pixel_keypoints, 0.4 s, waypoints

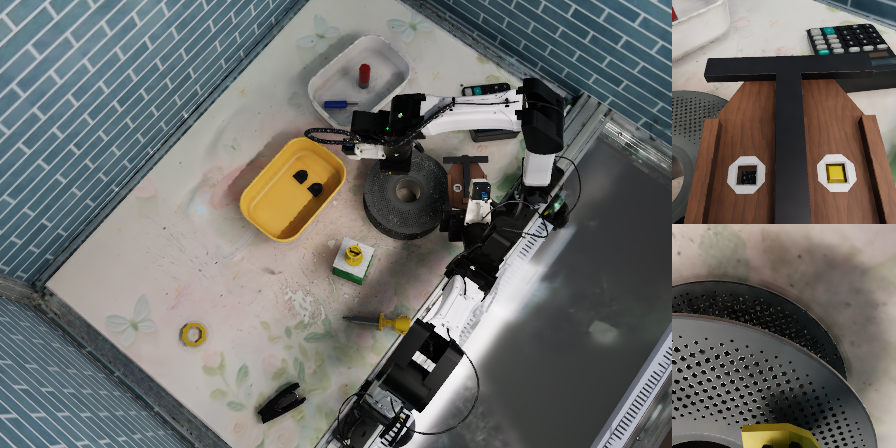R 127 -132 1407, -1 27 96, 12 -95 27, 7. L 280 -49 1338, -2 -71 70, 100 -1 1, 84. Camera 1417, 0 -27 -96

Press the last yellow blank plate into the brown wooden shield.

R563383508557420508557408507 L641528500645465500617466500
